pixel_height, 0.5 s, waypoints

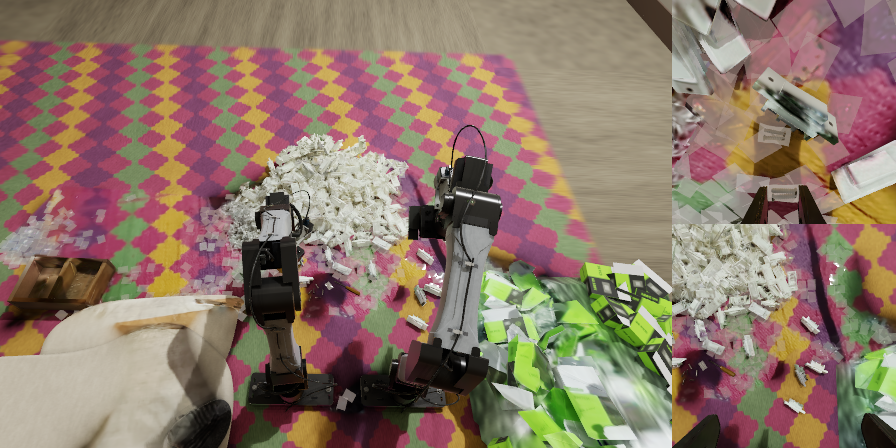R 231 680 461, 0 89 46, 100 1 -3, 92. L -122 946 513, -1 100 5, 80 4 -59, 21. Camera 986, 2 82 57, 100 -2 0

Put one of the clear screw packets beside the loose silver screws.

R435228305 L284281042498554502495
